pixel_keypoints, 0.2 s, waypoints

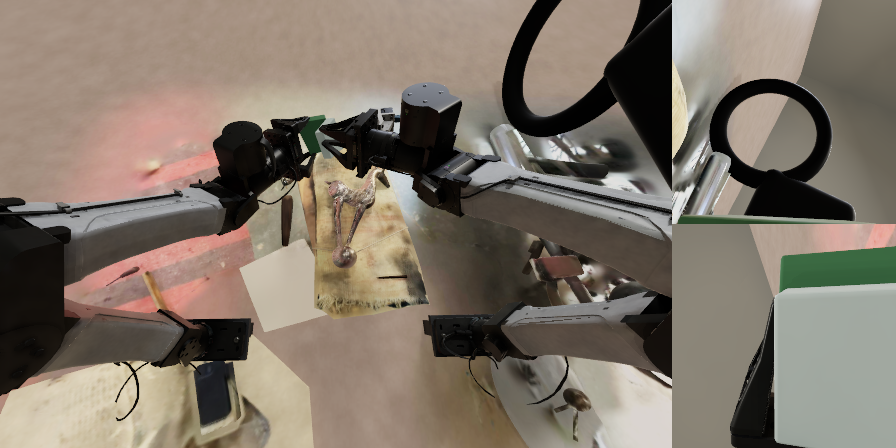R -17 -166 439, -85 -34 40, 10 64 76, 28. L -62 -191 513, 53 -65 54, -13 -69 -71, 75. Camera 857, 0 -35 -93

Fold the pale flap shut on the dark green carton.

R539401566489363597492390579 L435411495469339496477396488
